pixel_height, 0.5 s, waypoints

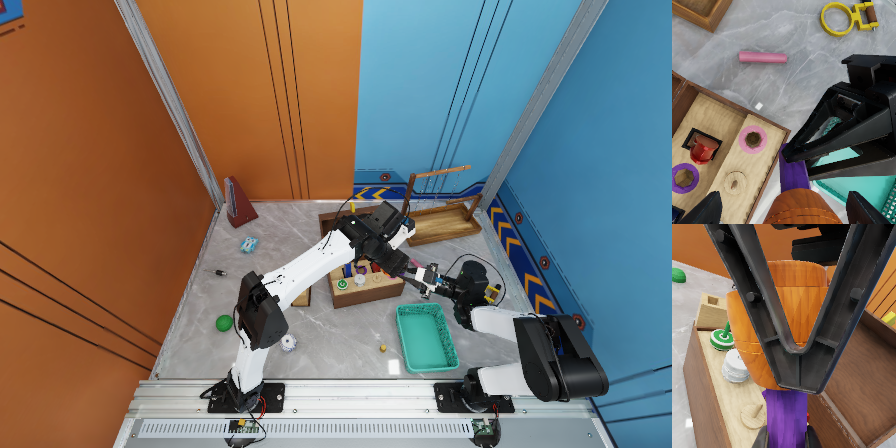R 191 713 418, -91 8 41, 33 -46 83, 19. L 160 661 425, 52 83 21, 59 -17 -79, 72. Camera 879, -1 76 65, 100 1 0

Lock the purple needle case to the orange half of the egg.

R404271158496508499481 L377266261492494504501
